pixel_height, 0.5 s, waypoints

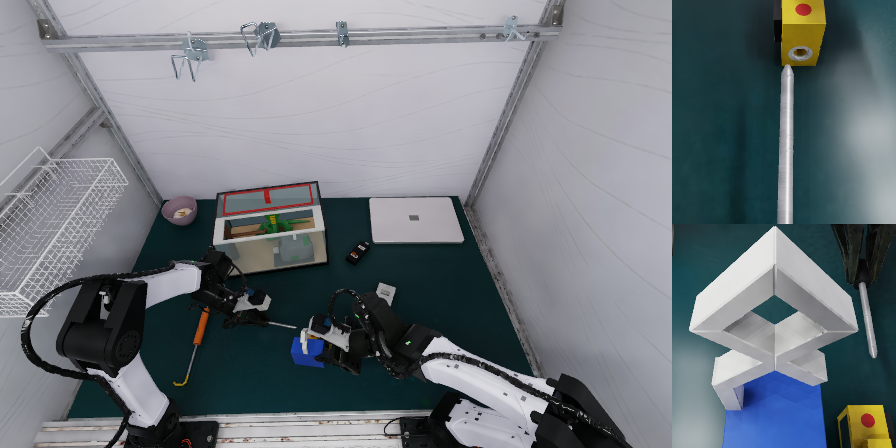R -46 730 277, -81 58 10, 16 5 99, 36. L -207 801 381, 75 65 -15, -19 0 -98, 16. Camera 856, -1 74 67, 100 2 0

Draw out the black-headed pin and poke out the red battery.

R311368101506509506490 L263321055500500500484
